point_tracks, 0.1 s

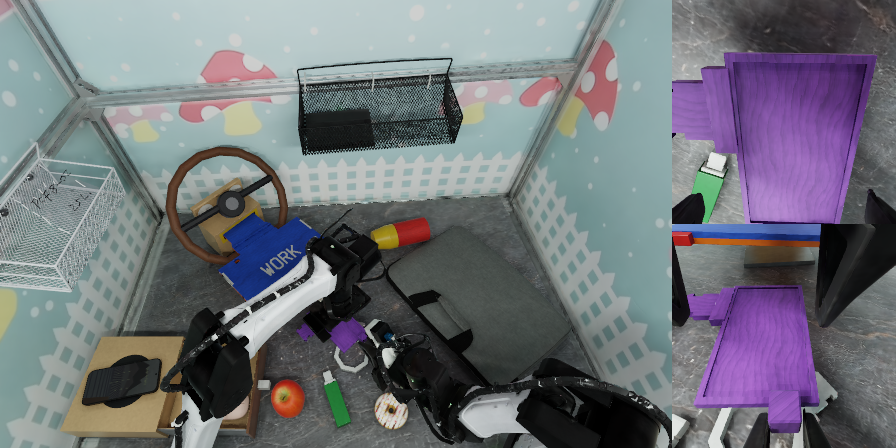R 69 265 796, -62 -29 73, 73 -54 42, 16. L 5 218 796, 2 65 76, 73 -53 43, 91. Camera 861, -3 -64 -77
0: (408.7, 375.2, 0.708)
1: (361.4, 348.6, 0.788)
2: (372.5, 337.8, 0.803)
10: (337.1, 295.4, 0.705)
11: (355.9, 306.4, 0.820)
12: (319.6, 338.6, 0.773)

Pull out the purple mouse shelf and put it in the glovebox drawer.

0: (408.6, 375.1, 0.708)
1: (363.9, 346.2, 0.791)
2: (370.1, 340.1, 0.800)
10: (335.8, 299.3, 0.720)
11: (357.7, 306.0, 0.836)
12: (322.2, 339.4, 0.795)
